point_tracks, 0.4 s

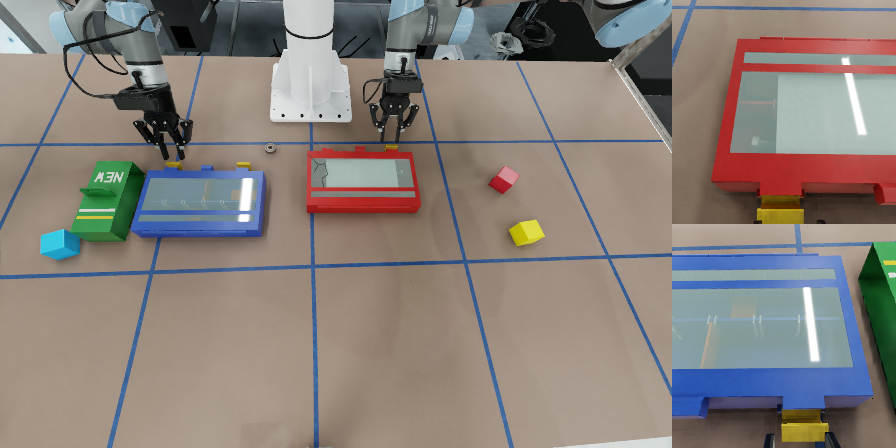R -442 -189 769, -3 82 57, -100 0 -6, 39. L 158 -255 831, -2 82 57, -100 1 -5, 42. Camera 704, 5 -42 -91
0: (158.9, 107.8, 0.700)
1: (184.5, 154.5, 0.770)
2: (162.1, 154.2, 0.767)
10: (395.8, 92.8, 0.763)
11: (379.4, 137.1, 0.829)
12: (400.3, 137.2, 0.833)

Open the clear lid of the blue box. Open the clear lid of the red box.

0: (175.8, 105.8, 0.718)
1: (190.0, 153.1, 0.776)
2: (182.5, 153.0, 0.774)
10: (382.8, 91.0, 0.778)
11: (375.5, 135.9, 0.834)
12: (382.2, 136.0, 0.835)
